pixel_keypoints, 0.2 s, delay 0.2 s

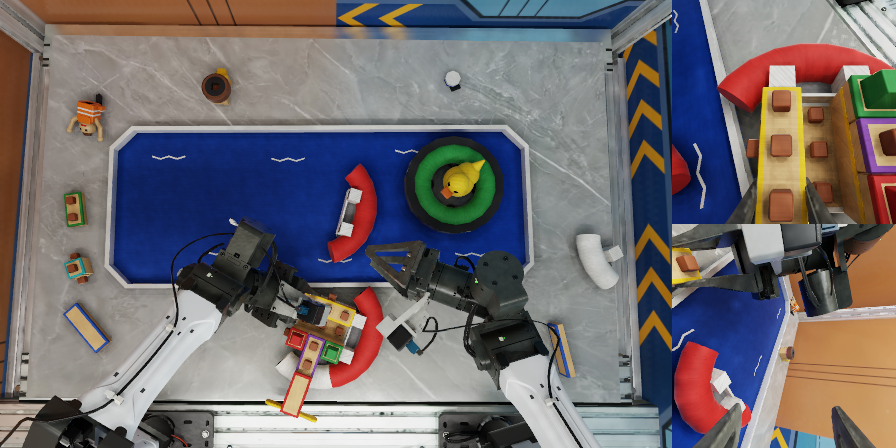R 62 53 689, -90 -32 29, -18 -34 -92, 62. L -46 139 797, 70 31 64, -34 94 -8, 31. Camera 860, 1 -10 -100

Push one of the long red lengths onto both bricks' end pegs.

R617593500543562503538539497 L419598515471628515475612512
